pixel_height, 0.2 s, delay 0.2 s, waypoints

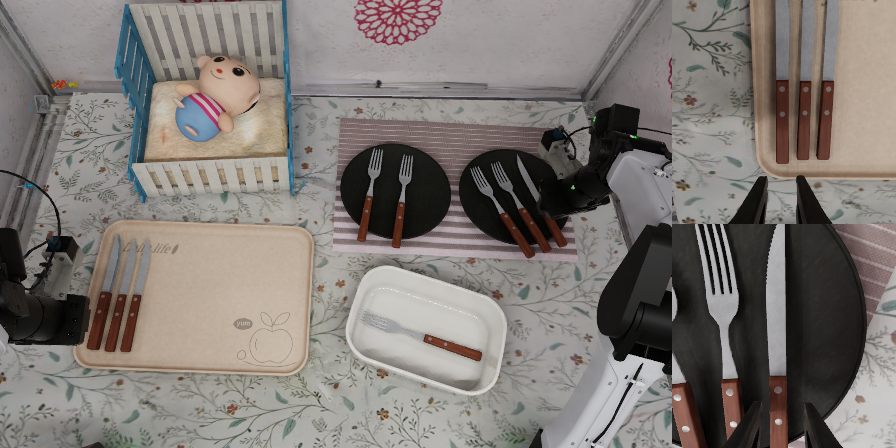R 411 807 454, -5 97 24, 97 -2 25, 32. L -370 764 219, 1 97 23, 100 0 -3, 22. Camera 858, 2 89 45, 100 -3 0

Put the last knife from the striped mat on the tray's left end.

R548210040497499501501 L074320100501499500499
